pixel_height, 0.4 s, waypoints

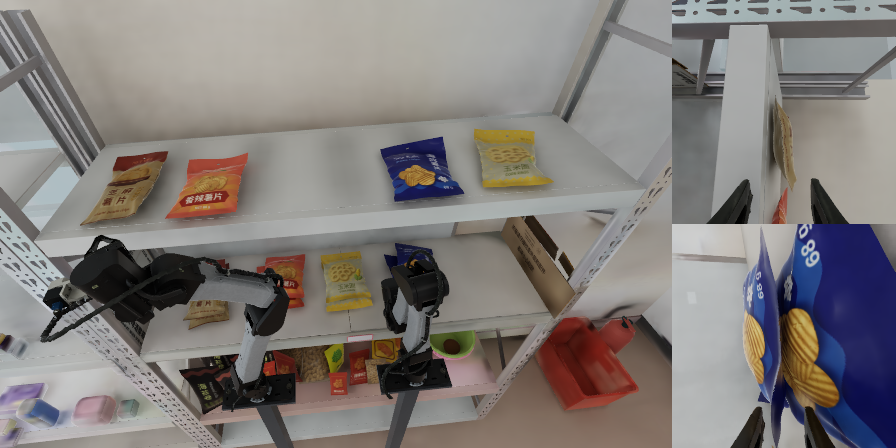R 213 1021 746, 36 40 84, -13 92 -38, 31. L -474 497 468, -64 4 77, -4 -100 2, 45. Camera 1068, -2 69 73, 100 3 0

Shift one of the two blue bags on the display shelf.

R403279050504496501499 L107248571500500500501
